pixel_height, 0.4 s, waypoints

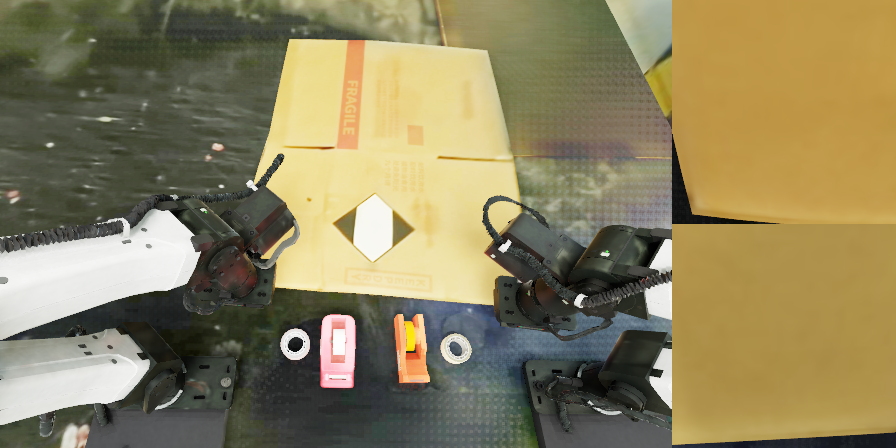R 288 582 144, 4 100 7, 99 -3 -13, 31. L -133 582 176, -2 100 9, 100 2 -7, 31. Camera 596, 1 89 46, 100 -2 0

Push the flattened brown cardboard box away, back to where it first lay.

R509305015498500499499 L249284014498499500499
